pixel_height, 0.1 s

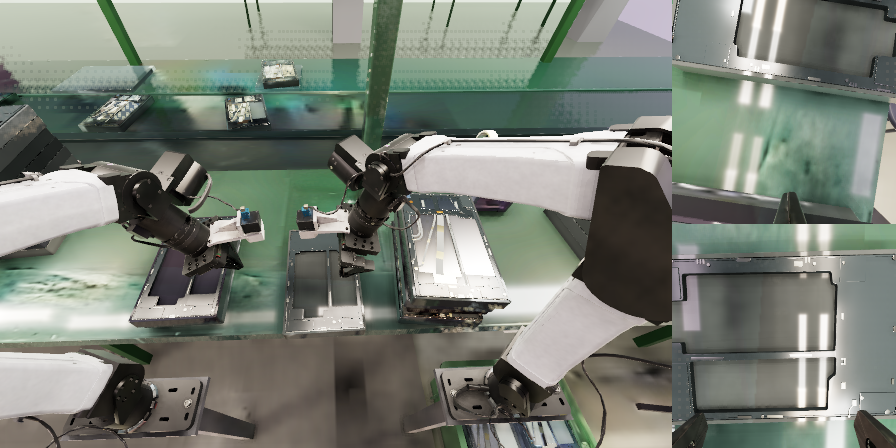R 18 465 313, -33 94 -2, -4 1 100, 94. L -192 465 284, 44 90 6, 19 -3 -98, 0. Camera 557, 0 77 64, 100 -1 0

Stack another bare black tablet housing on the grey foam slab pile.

R361257087501498490501 L251262085505493498500
